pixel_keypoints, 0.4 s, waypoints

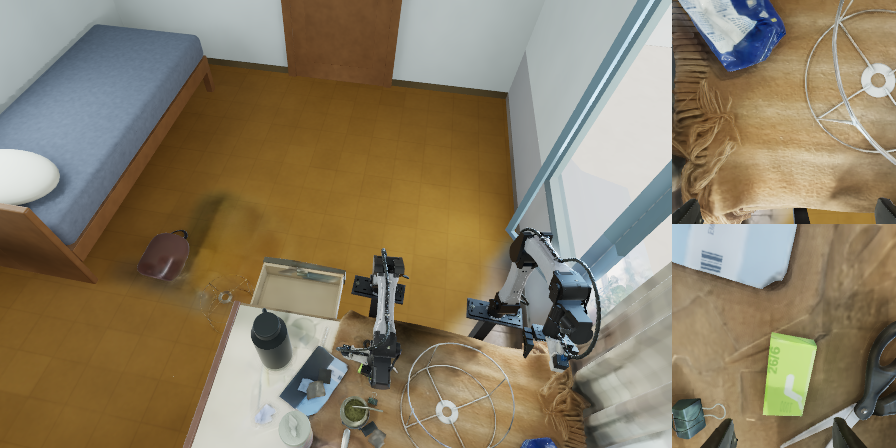R 114 490 1401, -16 53 83, 32 -77 55, 54. L 605 391 1196, -10 89 44, -97 -18 14, 93. Camera 1500, 0 -59 -81

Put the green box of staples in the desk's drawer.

R540707539530731539535706534 L719651500
